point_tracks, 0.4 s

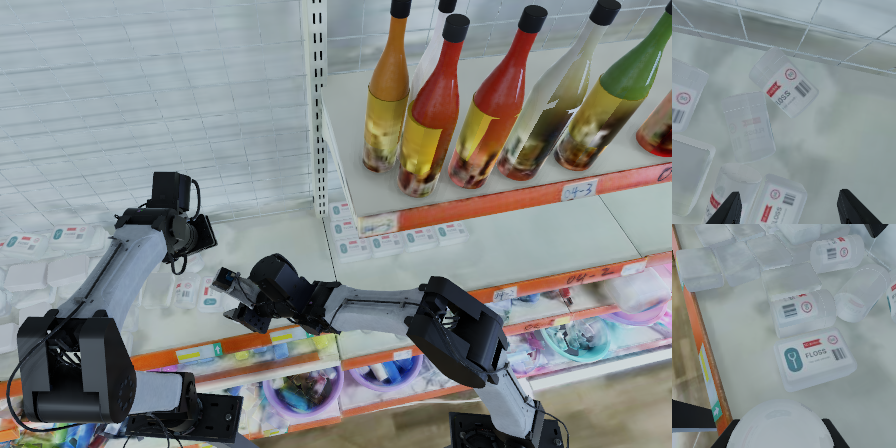R -211 165 847, -80 14 58, 25 -80 55, 49. L -302 39 873, -10 15 98, 92 -36 14, 60. Camera 885, 2 -55 -83
0: (275.8, 302.2, 0.778)
1: (227.4, 319.3, 0.828)
2: (240.2, 289.3, 0.866)
10: (178.4, 235.7, 0.755)
11: (212.5, 235.7, 0.879)
12: (176.0, 249.3, 0.867)

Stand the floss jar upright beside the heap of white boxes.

0: (272.9, 310.7, 0.800)
1: (229.4, 315.3, 0.862)
2: (234.1, 304.9, 0.875)
10: (177.7, 227.9, 0.778)
11: (204.7, 235.8, 0.903)
12: (169.6, 252.5, 0.878)
